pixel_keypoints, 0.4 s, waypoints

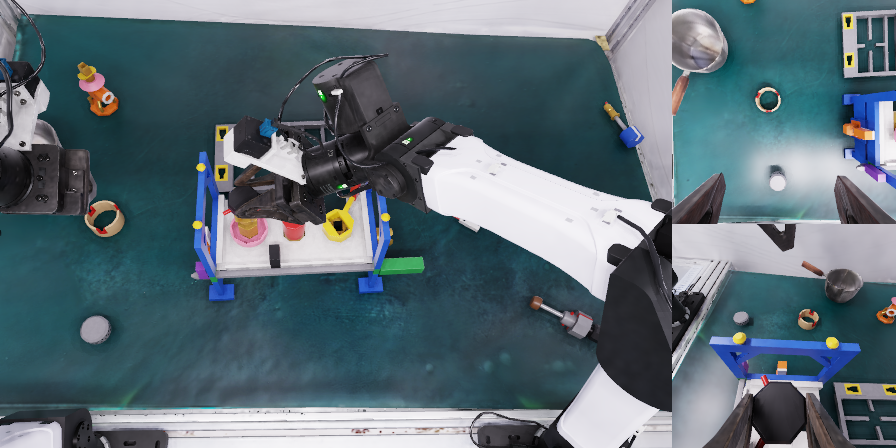R -110 -33 608, -90 27 35, -10 -89 44, 39. L -320 -40 560, -5 4 100, 100 1 5, 75. Camera 724, 5 -44 -90

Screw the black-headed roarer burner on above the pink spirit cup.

R490458468405467517412447490 L149425500263449500172446500
